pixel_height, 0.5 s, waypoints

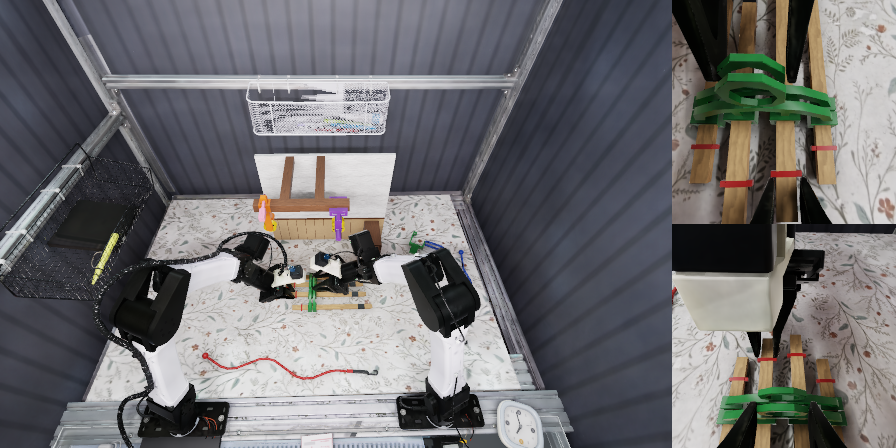R -58 820 461, -88 47 -1, -2 -1 100, 34. L -135 853 441, 63 77 1, 2 -1 -100, 14. Camera 891, 0 77 64, 100 0 0

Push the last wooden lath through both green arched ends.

R317282067499501498466 L295293035502502499498
